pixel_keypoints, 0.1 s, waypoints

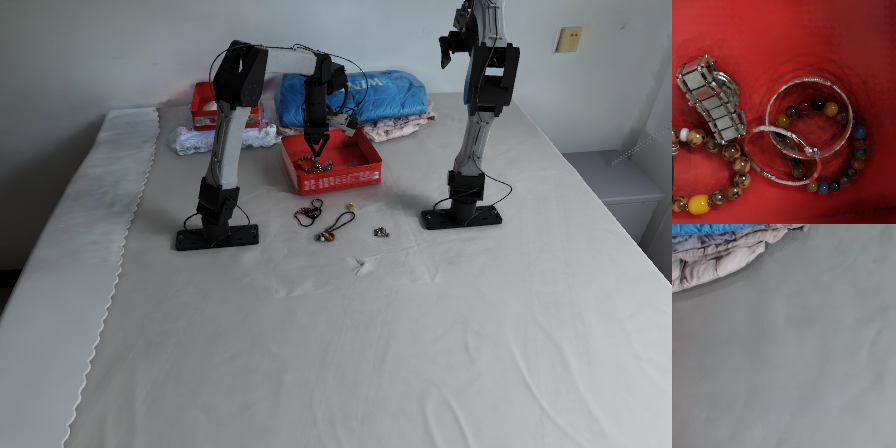R 330 -423 1426, -8 41 91, 99 -6 11, 92. L -54 -213 1494, 0 78 62, 7 62 -78, 62. Camera 856, 0 -78 -62

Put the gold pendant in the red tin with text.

R638213500602263500645261500 L482315478482388479486363483
